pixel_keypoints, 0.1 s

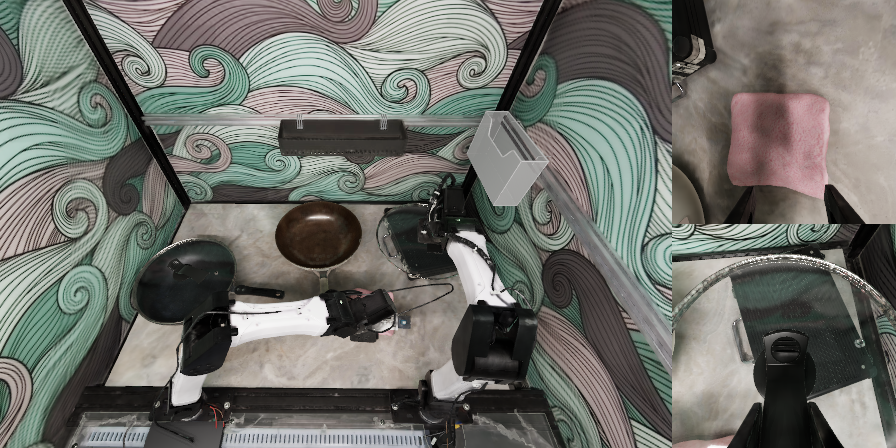R 279 25 853, 8 5 100, 99 8 -9, 31. L 98 263 794, 37 27 89, -2 96 -28, 46. Camera 880, -1 -65 -76

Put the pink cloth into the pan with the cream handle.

R605511500590513498597513502 L522652542535667537535634533
